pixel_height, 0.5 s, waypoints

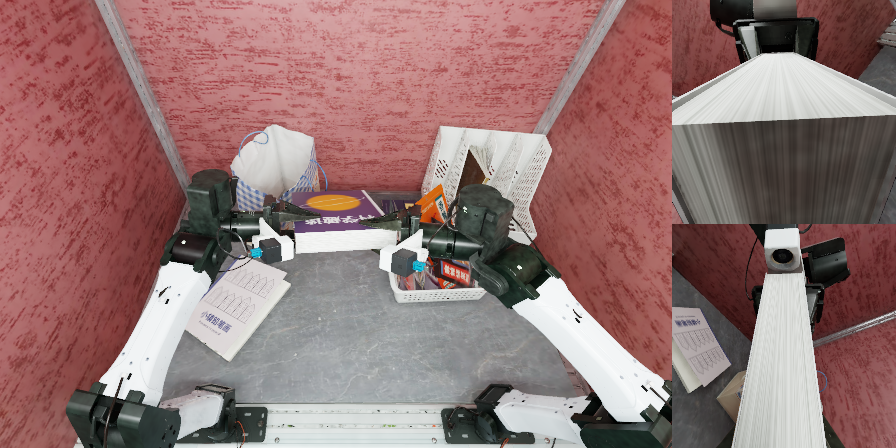R 64 457 361, -95 16 25, -2 -87 49, 36. L -32 474 390, 99 8 9, -3 88 -47, 37. Camera 885, 2 77 64, 100 -2 0

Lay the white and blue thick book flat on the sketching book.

R365227453557502508464 L310220429555503505463
